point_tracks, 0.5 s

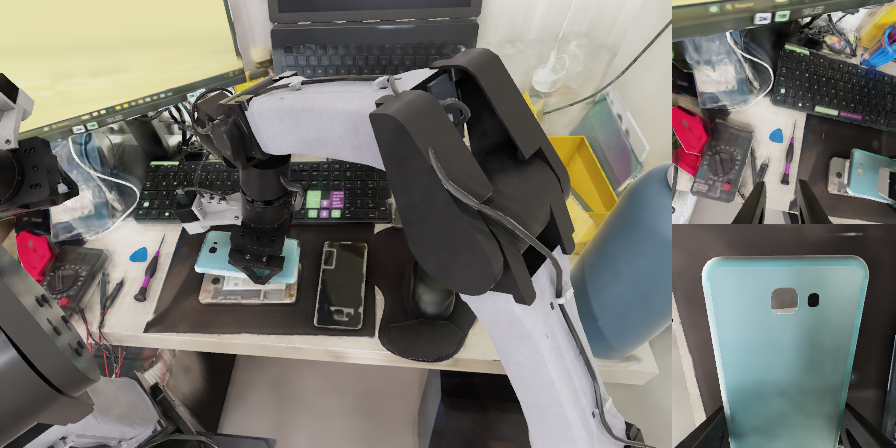R -102 44 625, -13 64 76, 10 -75 65, 76. L -337 -40 533, 7 8 99, 97 -24 -5, 24. Camera 561, -5 -64 -77
0: (264.8, 196.9, 0.534)
1: (256.9, 283.0, 0.593)
2: (271.0, 229.0, 0.656)
10: (-29.5, 171.1, 0.414)
11: (76.4, 186.8, 0.532)
12: (42.3, 195.5, 0.534)

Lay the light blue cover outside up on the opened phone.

0: (268.3, 210.4, 0.544)
1: (267.3, 283.8, 0.614)
2: (274.9, 253.3, 0.651)
10: (-46.3, 170.1, 0.406)
11: (54.2, 181.8, 0.527)
12: (16.6, 187.8, 0.525)
